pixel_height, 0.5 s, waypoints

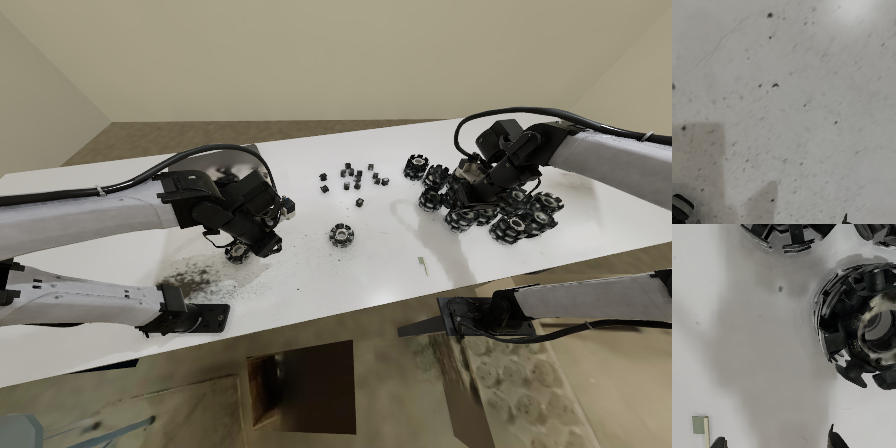R 356 434 329, -2 99 16, 100 1 6, 43. L -179 461 235, 16 97 17, 73 0 -69, 46. Camera 573, -1 84 54, 100 1 0

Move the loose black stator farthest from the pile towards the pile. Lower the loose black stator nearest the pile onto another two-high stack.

R412210127501442499499 L232251086500488501501
